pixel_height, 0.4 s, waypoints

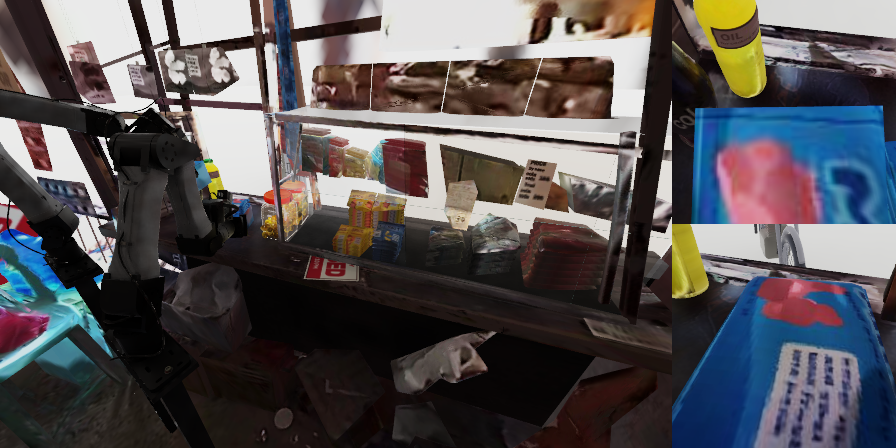R -342 432 780, -5 26 97, 100 1 5, 68. L -480 284 822, 22 69 69, 97 -7 -24, 61. Camera 469, 0 50 87, 100 1 0

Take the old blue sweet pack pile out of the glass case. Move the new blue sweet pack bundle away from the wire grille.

R234222034498500500459 L196197100494491506460
